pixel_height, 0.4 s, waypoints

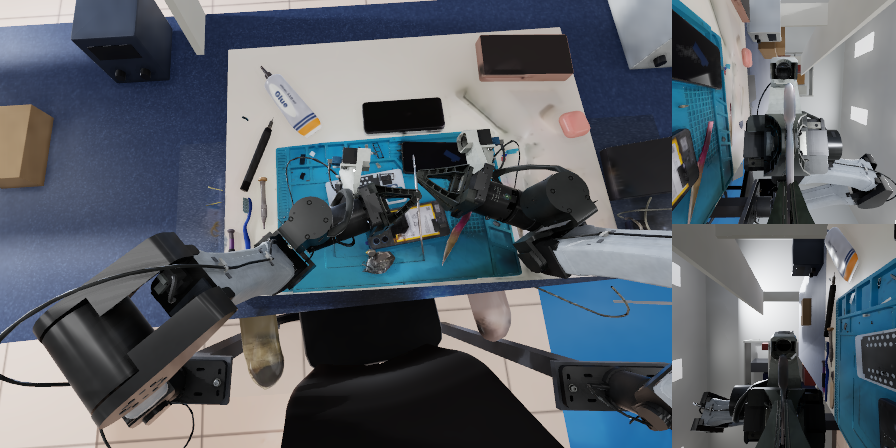R 141 479 185, -94 -1 34, -1 100 0, 4. L 123 479 151, 94 0 35, 0 -100 0, 4. Camera 608, -1 98 22, 100 1 0

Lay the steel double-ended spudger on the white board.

R427178128499500499518 L411196131500500500496
